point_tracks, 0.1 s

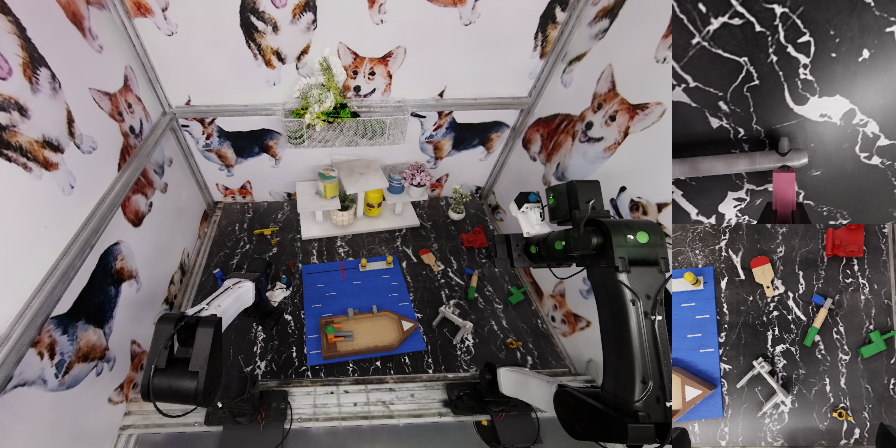R 381 64 628, -1 18 98, 100 -3 1, 90. L -191 290 855, 9 62 78, 87 34 -37, 9. Camera 863, -2 -66 -75
0: (551.8, 248.3, 0.510)
1: (485.8, 254.2, 0.628)
2: (535.9, 252.6, 0.629)
10: (259.6, 305.5, 0.762)
11: (275.3, 324.2, 0.850)
12: (267.7, 319.7, 0.861)

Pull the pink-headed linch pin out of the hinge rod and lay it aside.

0: (551.8, 248.2, 0.510)
1: (485.8, 254.2, 0.628)
2: (535.9, 252.6, 0.629)
10: (264.0, 297.7, 0.770)
11: (272.3, 322.4, 0.847)
12: (266.8, 319.4, 0.854)
